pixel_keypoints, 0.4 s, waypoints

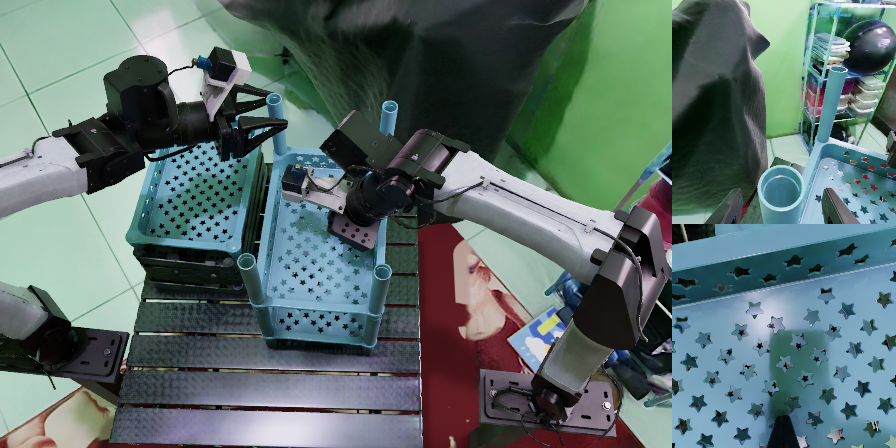R -3 6 860, -43 33 84, 27 -84 47, 0. L -89 -160 819, 92 -20 33, 35 82 -45, 51. Camera 950, 1 -48 -88

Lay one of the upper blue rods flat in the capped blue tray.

R544481518507534517511517517 L356347497448356495432298497
